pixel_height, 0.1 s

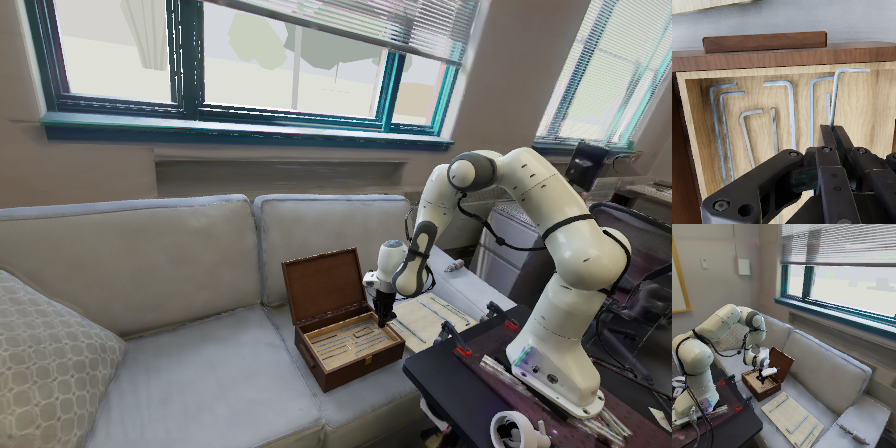R 311 847 948, 10 99 -6, 43 -10 -90, 2. Camera 991, 7 43 90, 99 -16 0

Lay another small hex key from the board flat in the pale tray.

R377335121501485503498
